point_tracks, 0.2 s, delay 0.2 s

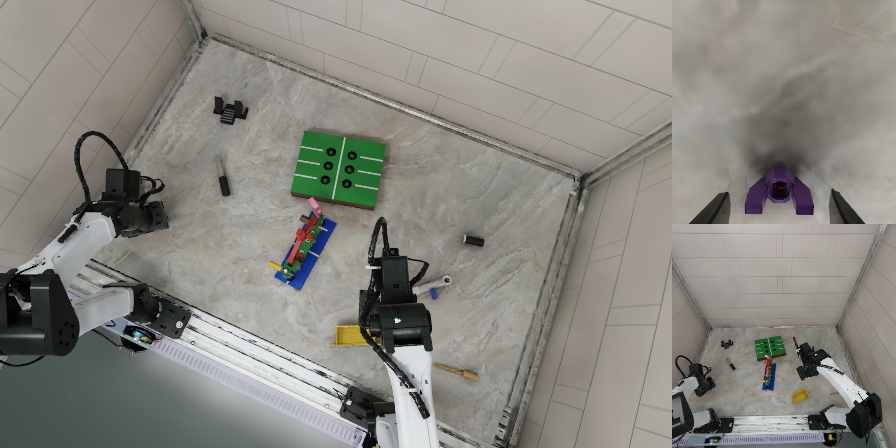R 98 169 829, 1 9 100, -100 -6 2, 63. L -457 -8 1022, -7 2 100, 97 -24 7, 53. Camera 1012, 0 -26 -97
0: (390.6, 313.6, 0.709)
1: (403.8, 307.5, 0.828)
2: (363.2, 304.9, 0.830)
10: (135.5, 219.4, 0.903)
11: (170.2, 217.5, 1.025)
12: (141.4, 224.4, 1.020)

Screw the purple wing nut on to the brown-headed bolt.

10: (135.1, 218.3, 0.904)
11: (170.2, 215.6, 1.026)
12: (140.9, 222.4, 1.021)
